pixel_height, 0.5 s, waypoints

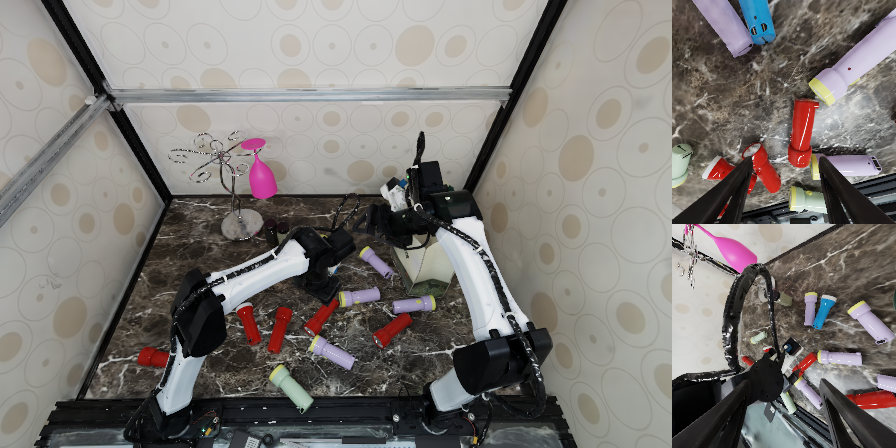R 82 573 453, -63 71 32, 77 63 11, 72. L -43 767 396, -2 100 9, 85 6 -53, 69. Camera 878, 1 77 64, 100 -1 0

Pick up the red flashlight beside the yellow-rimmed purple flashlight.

R368229319498497505499 L323298107487507501499
